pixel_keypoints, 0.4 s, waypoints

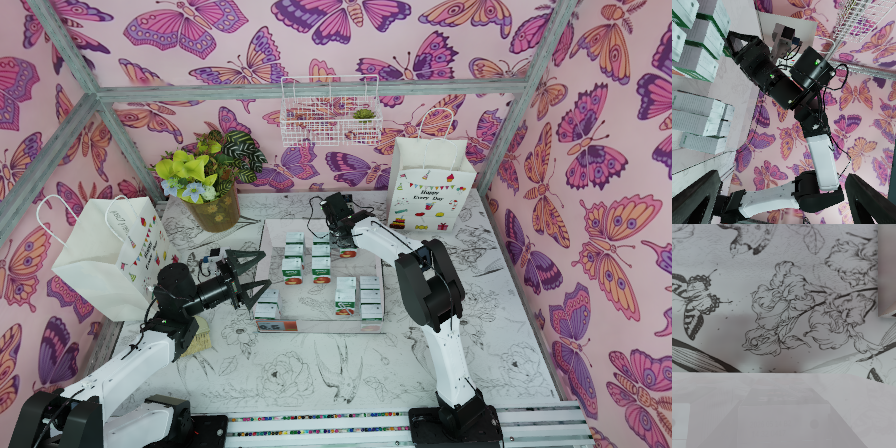R 37 39 1042, 5 9 99, 100 -3 -5, 50. L -165 104 795, 84 -36 40, -1 -76 -65, 92. Camera 919, -1 -62 -78

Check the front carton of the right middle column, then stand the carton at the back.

R512515498503519498522518498 L376603500424540497431593503
